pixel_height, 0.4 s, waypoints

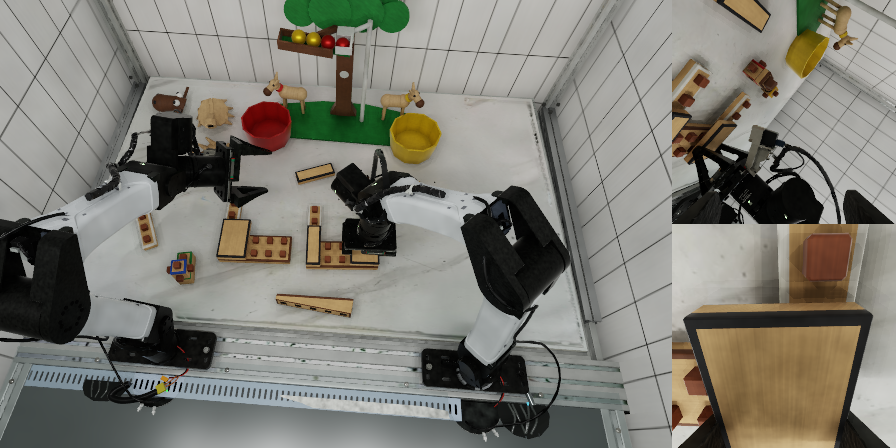R 69 807 375, -6 100 6, 100 6 -1, 63. L -139 662 479, 84 43 33, 15 -77 62, 75. Camera 847, 1 88 48, 100 -1 0

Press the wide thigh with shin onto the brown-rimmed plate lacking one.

R369261013488501489459 L264171186500500500499
